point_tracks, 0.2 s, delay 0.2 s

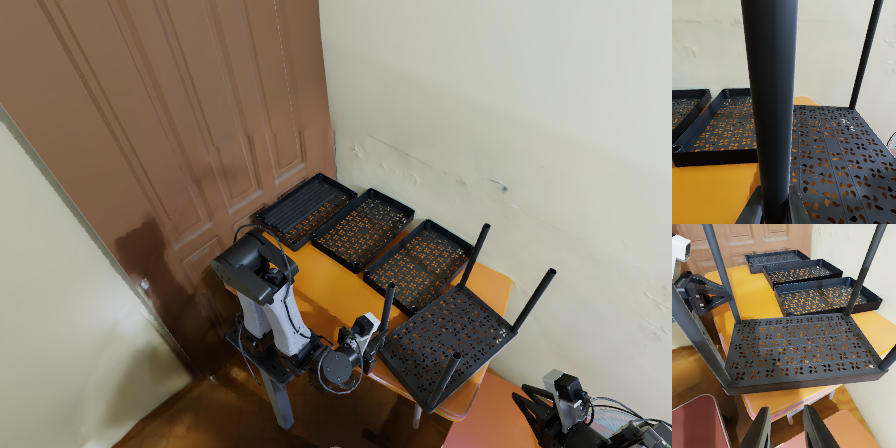R 356 324 704, -48 -33 81, 86 -36 36, 25. L 105 246 861, 77 -41 50, 64 56 -52, 16. Camera 908, 0 -70 -72
0: (589.0, 446.6, 0.607)
1: (515.5, 401.2, 0.696)
2: (531.7, 388.6, 0.712)
10: (342.1, 360.9, 0.801)
11: (386.8, 335.9, 0.851)
12: (375.9, 324.8, 0.870)

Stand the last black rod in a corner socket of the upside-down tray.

0: (589.0, 446.5, 0.607)
1: (515.3, 401.3, 0.696)
2: (531.9, 388.4, 0.713)
10: (341.9, 360.1, 0.802)
11: (384.6, 333.5, 0.857)
12: (378.6, 327.2, 0.867)
